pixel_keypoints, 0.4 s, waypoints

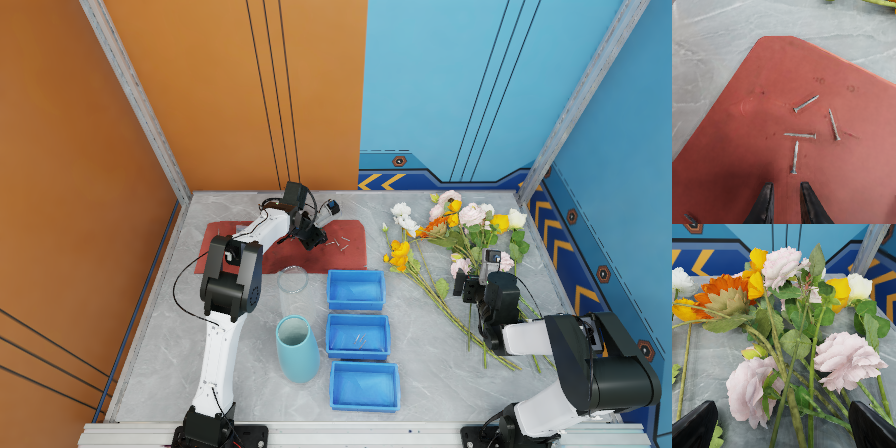R 375 130 947, 14 -43 89, 99 6 -13, 94. L -41 40 1075, 48 27 84, 52 68 -52, 19. Camera 900, -1 -63 -77

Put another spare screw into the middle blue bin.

R653616500 L467508522495533512487516518
